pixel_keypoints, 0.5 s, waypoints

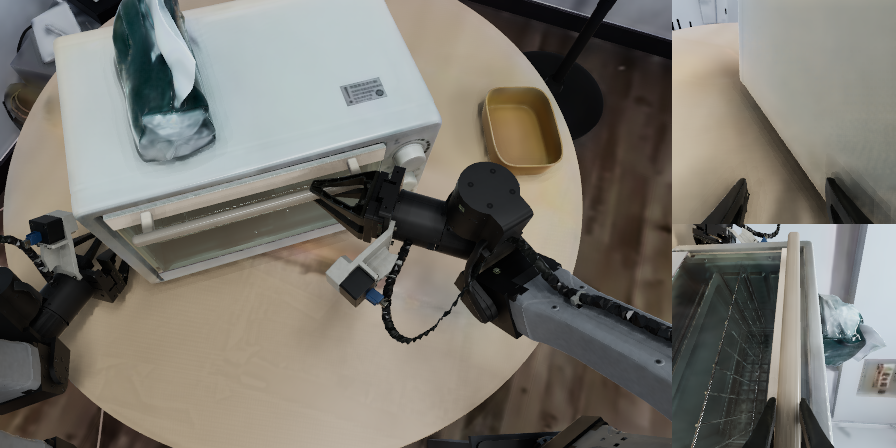R -17 -37 550, -95 -28 16, -3 -43 -90, 17. L -340 23 726, 31 -70 65, 95 17 -28, 56. Camera 730, 2 -40 -92

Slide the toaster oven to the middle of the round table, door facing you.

R591490505494445496493433524 L231611499309527492267509497
